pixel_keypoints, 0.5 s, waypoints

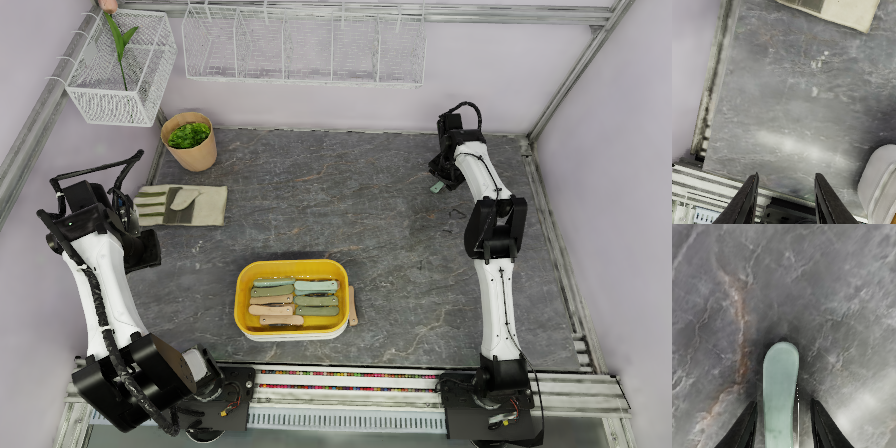R 320 -127 1126, 16 26 95, 64 71 -30, 39. L -392 74 799, -9 26 96, 96 -24 16, 40. Camera 936, 2 -48 -88

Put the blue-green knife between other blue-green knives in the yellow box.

R614411499606431495612440504 L286537499326549499299559500
